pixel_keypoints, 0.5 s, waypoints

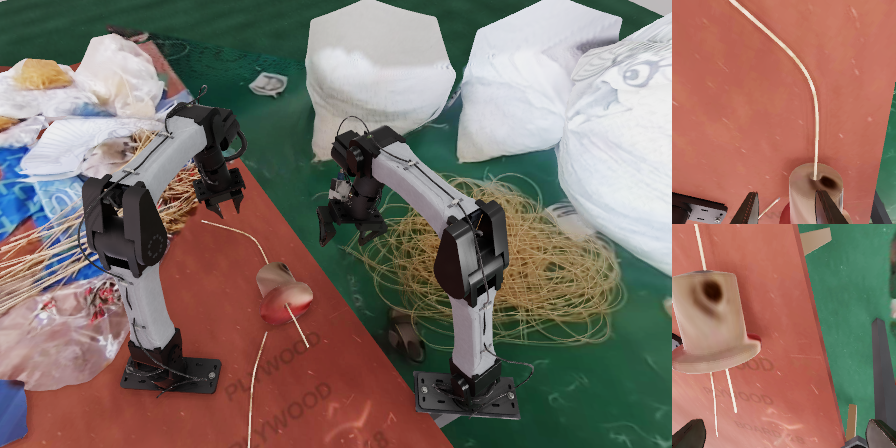R 15 36 828, -31 73 61, 89 0 45, 92. L -246 -30 892, 6 67 74, 91 -34 23, 35. Camera 869, 1 -57 -82

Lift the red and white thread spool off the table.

R477485568436551532480552545 L402442581424495562408508561
